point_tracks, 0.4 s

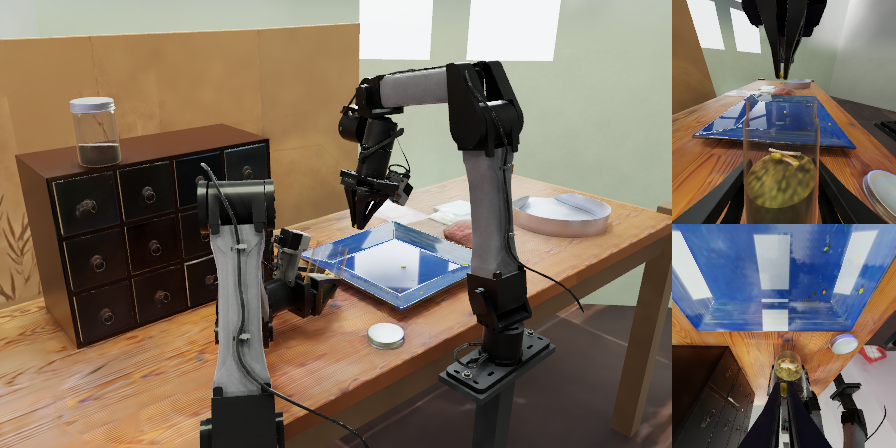R 45 -4 1120, -22 96 18, 66 28 -70, 8. L -26 98 1080, 71 -24 66, 71 24 -66, 63. Camera 559, 0 -93 -37
0: (374.2, 160.1, 1.098)
1: (354.5, 220.0, 1.130)
2: (364.5, 224.1, 1.110)
10: (270.7, 299.1, 1.001)
11: (337.9, 284.7, 1.053)
12: (306.7, 270.9, 1.108)

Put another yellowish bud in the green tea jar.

0: (355.0, 165.4, 1.069)
1: (332.2, 227.1, 1.088)
2: (340.9, 230.6, 1.068)
10: (270.7, 299.2, 1.001)
11: (330.0, 281.2, 1.066)
12: (314.0, 274.2, 1.094)
